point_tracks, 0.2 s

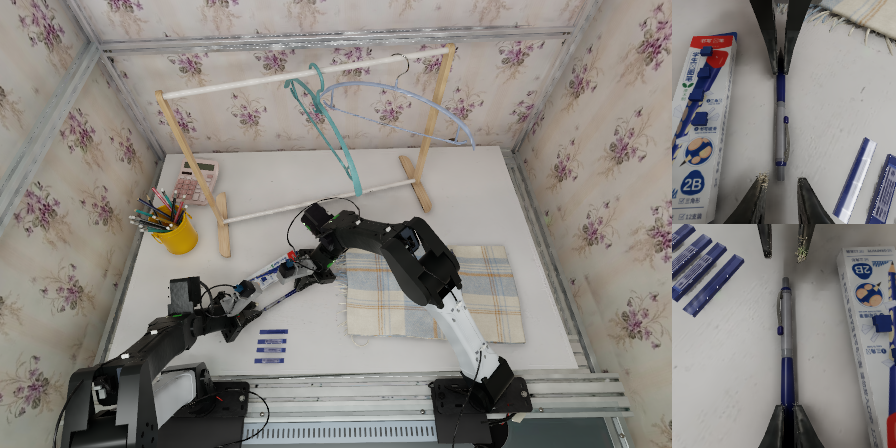R -95 162 980, -57 72 40, -55 -70 46, 8. L -199 211 927, 66 -1 75, 55 69 -47, 23. Camera 923, -2 -54 -84
0: (325.1, 254.9, 0.931)
1: (302.1, 290.8, 0.973)
2: (296.5, 282.4, 0.986)
10: (210.3, 320.0, 0.836)
11: (258.8, 317.2, 0.916)
12: (251.0, 303.4, 0.937)

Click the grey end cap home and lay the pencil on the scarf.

0: (325.3, 255.9, 0.928)
1: (301.2, 290.9, 0.970)
2: (297.3, 285.0, 0.980)
10: (210.4, 320.0, 0.836)
11: (258.9, 317.4, 0.916)
12: (250.9, 303.2, 0.937)
